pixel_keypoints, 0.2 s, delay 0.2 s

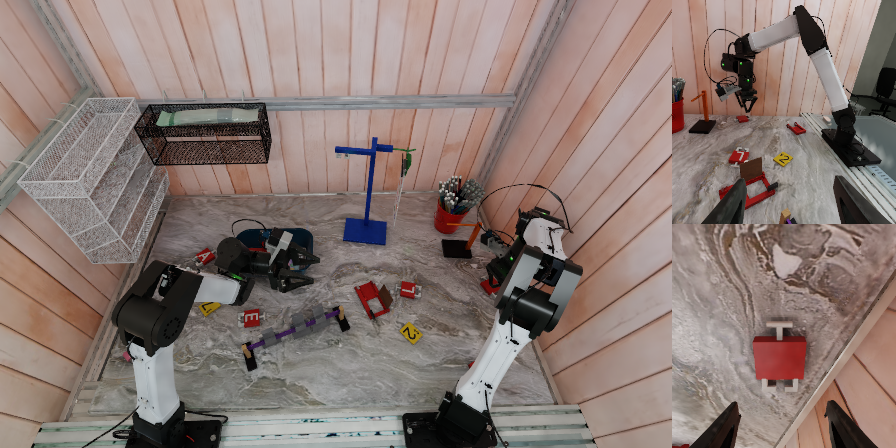R 469 158 948, 1 63 78, 91 -32 25, 61. L -57 109 795, 98 10 -17, -19 64 -74, 62. Camera 893, 0 -64 -77

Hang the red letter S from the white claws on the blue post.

R677557524648599521671582523 L429559500472590496480549503
